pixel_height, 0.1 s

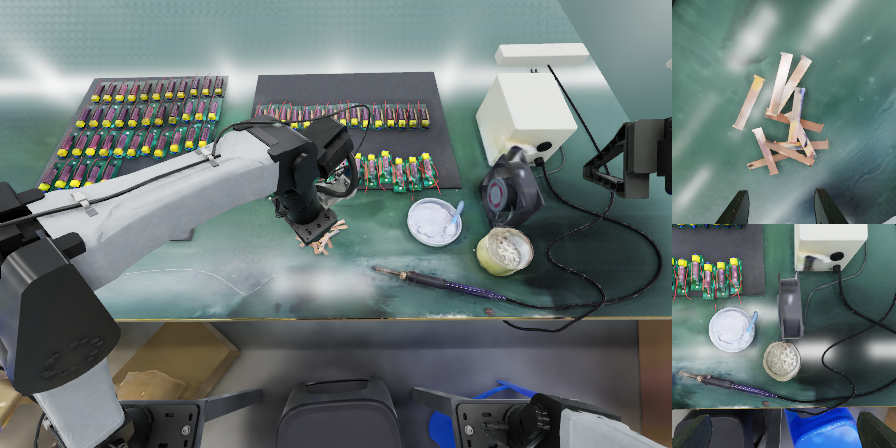R 324 269 195, 0 88 47, 100 0 0, 92. L -58 508 242, 5 100 6, 64 1 -77, 42. Camera 573, -2 90 44, 100 2 0

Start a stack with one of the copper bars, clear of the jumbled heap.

L317213050497548507473
